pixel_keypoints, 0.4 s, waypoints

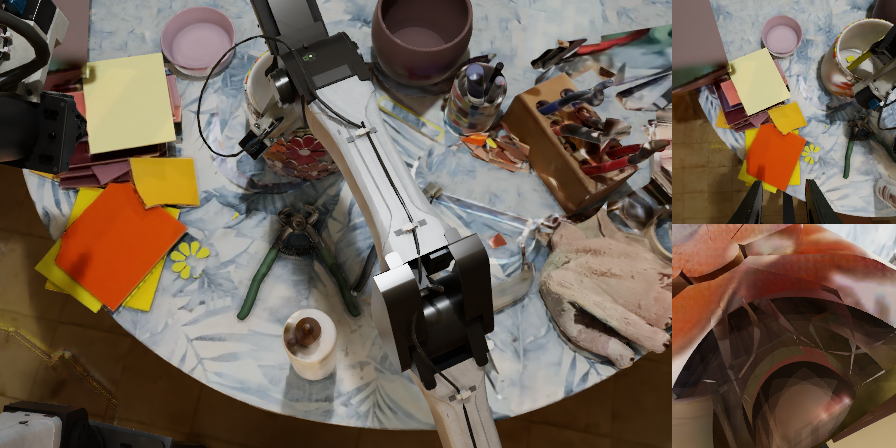R -27 -179 869, 1 -17 99, -71 -70 -12, 17. L -265 -97 644, 12 -17 98, 97 21 -9, 32. Camera 870, 0 -33 -94

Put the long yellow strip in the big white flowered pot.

R477288490489305491471278491 L151357500254359500204344500
